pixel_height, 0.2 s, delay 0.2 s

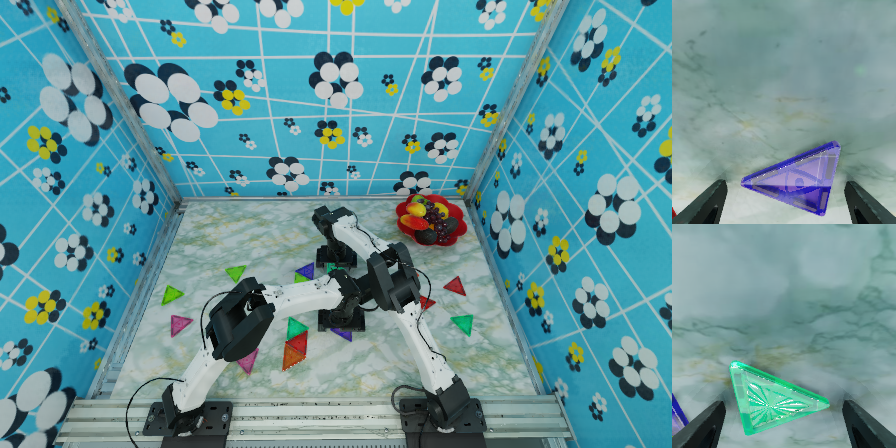R 0 883 535, 1 100 -2, 100 -1 -1, 83. L 12 883 335, -2 100 0, 100 2 1, 83. Camera 898, 0 77 64, 100 0 0

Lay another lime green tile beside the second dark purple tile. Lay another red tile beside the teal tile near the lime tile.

R337268019500500500502 L341328019499500500502
